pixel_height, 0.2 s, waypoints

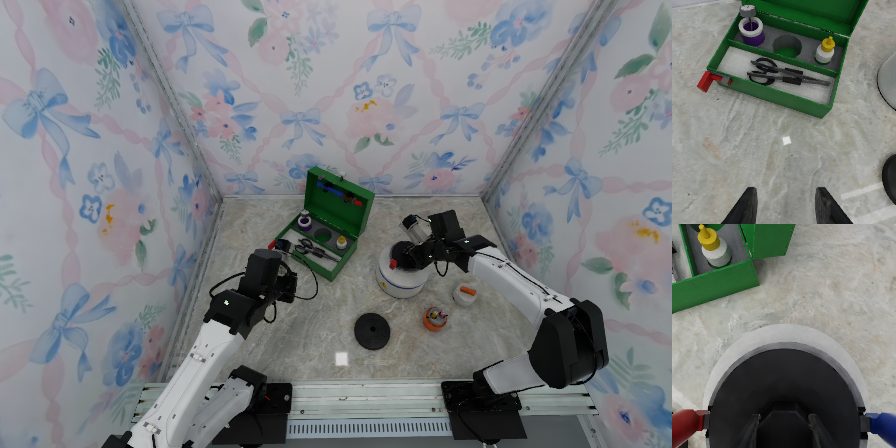R 235 737 464, -35 81 46, 80 0 60, 30. L -124 678 350, 20 72 67, 97 -3 -26, 39. Camera 902, 1 79 61, 100 -1 0

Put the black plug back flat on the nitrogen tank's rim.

R410253163500500500493 L287276224500500500501
